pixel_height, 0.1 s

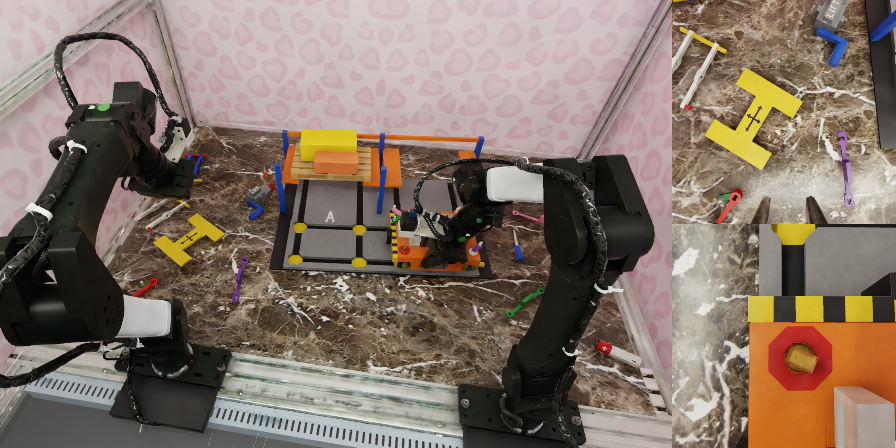R 193 702 544, -48 88 2, 4 0 100, 31. L -291 537 568, 8 90 42, 99 -1 -16, 20. Camera 746, 0 74 67, 100 0 0

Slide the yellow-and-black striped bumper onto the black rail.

R425258043501500500469 L181194209500500500499
